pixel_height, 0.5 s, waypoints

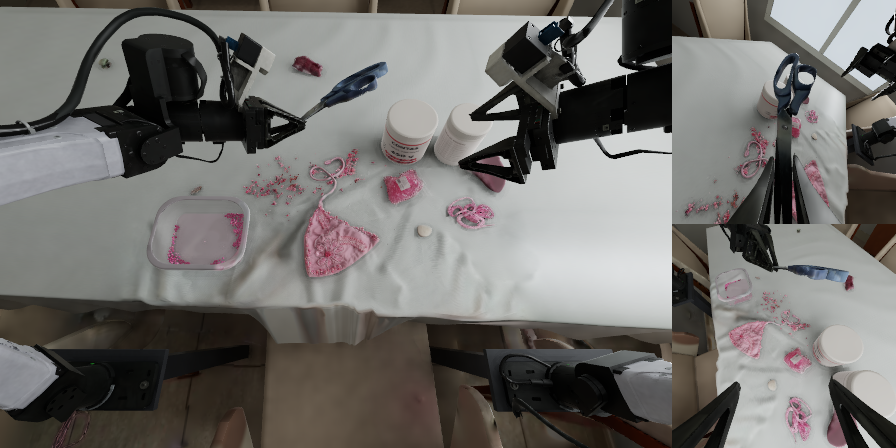R 190 312 253, -70 66 27, 39 4 92, 87. L -74 364 329, 89 35 28, 42 -43 -80, 17. Camera 554, -1 93 37, 100 1 0

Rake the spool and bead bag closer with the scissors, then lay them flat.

R529143252494535489501 L301105184474477483483
